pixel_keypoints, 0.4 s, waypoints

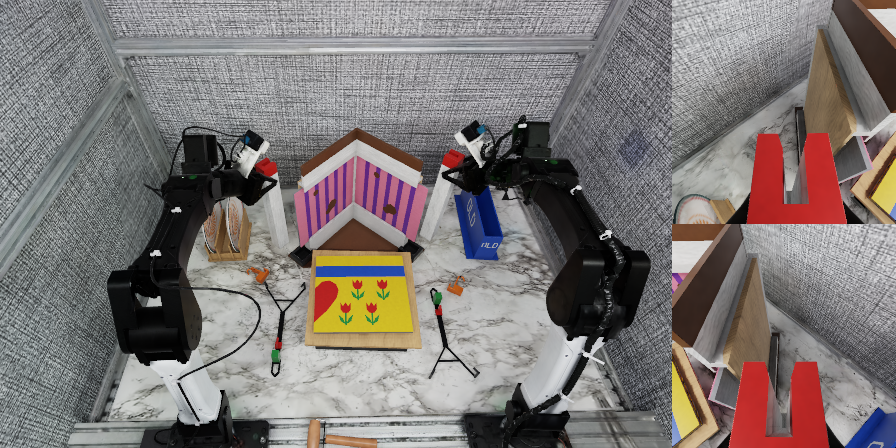R 274 -125 874, -67 -12 73, 66 -56 51, 32. L -162 -104 865, 58 -17 79, 74 50 -44, 32. Camera 873, 0 -65 -76

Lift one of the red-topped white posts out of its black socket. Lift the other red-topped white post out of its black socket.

R663416524610423528618411520 L389430519436433519426421513
